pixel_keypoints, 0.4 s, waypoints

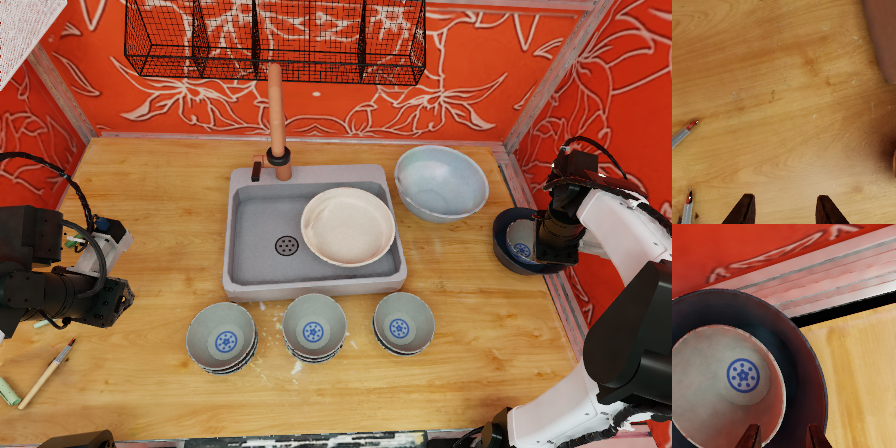R 423 59 725, 31 43 85, -22 90 -38, 26. L -351 118 584, 2 21 98, 97 21 -7, 34. Camera 717, 7 -56 -83

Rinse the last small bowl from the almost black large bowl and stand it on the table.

R714511544705532536705566532 L227608500298613500269604500
